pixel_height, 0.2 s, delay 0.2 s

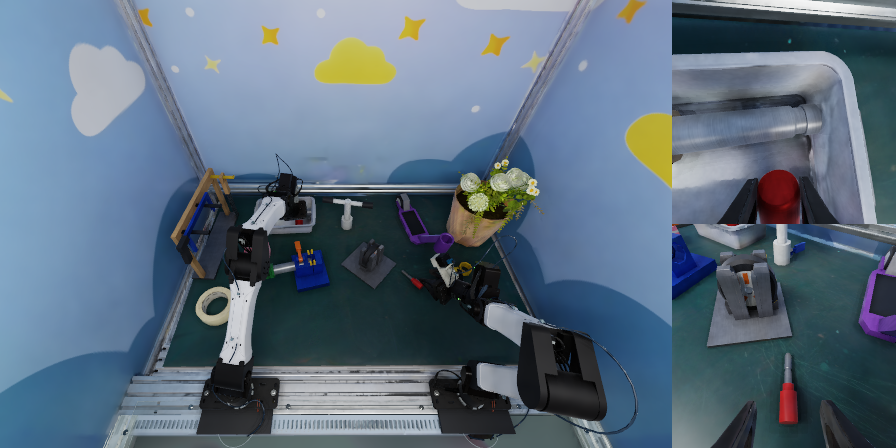R 296 781 449, -56 48 68, 77 0 64, 44. L -145 811 746, 14 84 52, 99 -16 -2, 31. Camera 870, 0 76 65, 100 0 0

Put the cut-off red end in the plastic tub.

R428277089500500500499 L298214051503500500498
